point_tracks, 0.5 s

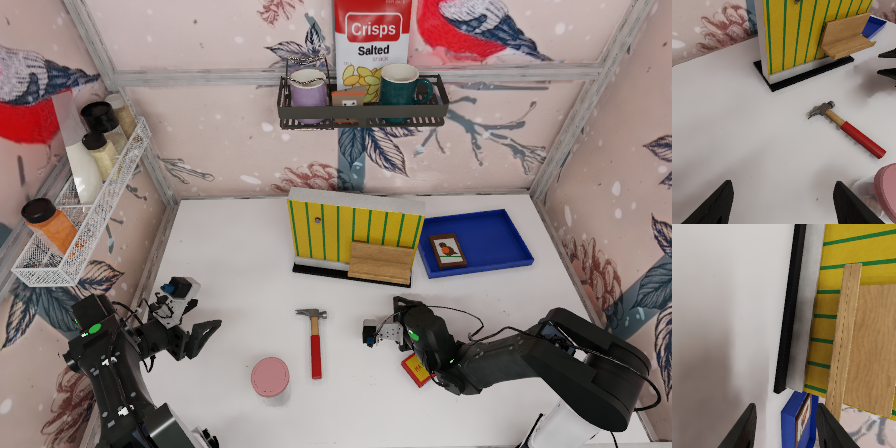R 145 197 911, -26 -34 90, -5 -93 -36, 43. L -262 180 773, 55 -18 81, 78 46 -42, 72. Camera 888, -1 -65 -76
0: (421.5, 339.0, 0.802)
1: (397.9, 319.4, 0.922)
2: (398.0, 296.3, 0.899)
10: (146.9, 340.0, 0.675)
11: (219.1, 327.7, 0.754)
12: (189.9, 301.8, 0.793)

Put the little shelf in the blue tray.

0: (407.5, 328.2, 0.807)
1: (384.1, 300.2, 0.921)
2: (386.7, 279.9, 0.887)
10: (146.9, 340.0, 0.675)
11: (219.2, 327.8, 0.754)
12: (189.8, 301.7, 0.793)
